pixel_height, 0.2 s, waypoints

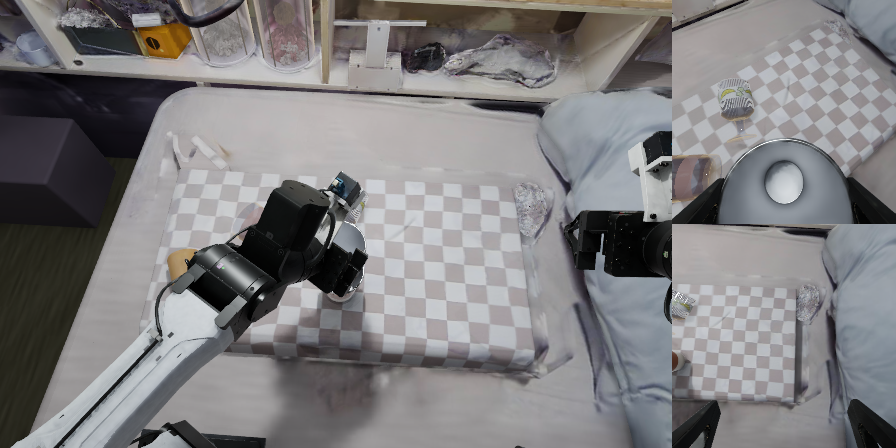R 337 475 224, 2 83 56, 100 -1 -2, 94. L 5 588 260, 46 73 50, 77 -5 -63, 83. Camera 816, 0 90 44, 100 0 0

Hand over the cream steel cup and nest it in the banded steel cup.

R595256307486501505501 L338242223508500501480
